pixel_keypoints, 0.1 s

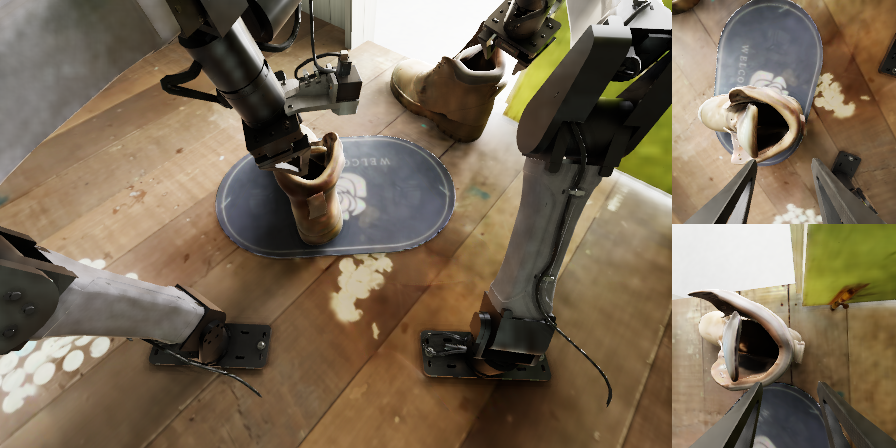R 328 -320 577, 22 14 97, 69 68 -25, 59. L -58 -103 425, 28 35 89, 26 87 -42, 59. Camera 546, -3 -52 -85

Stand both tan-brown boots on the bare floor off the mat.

R693178501652241499683271502 L427306523472432514460375514
